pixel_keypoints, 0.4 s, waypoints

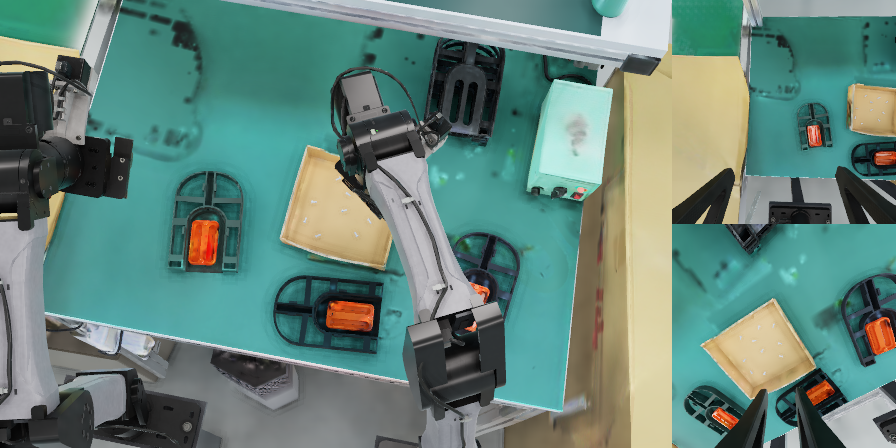R 62 -44 1167, 9 17 98, 68 71 -19, 27. L -296 -84 1020, 7 -19 98, 99 15 -5, 92. Camera 1262, 0 -30 -96

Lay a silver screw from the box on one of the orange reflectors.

R510416584505441574518477573
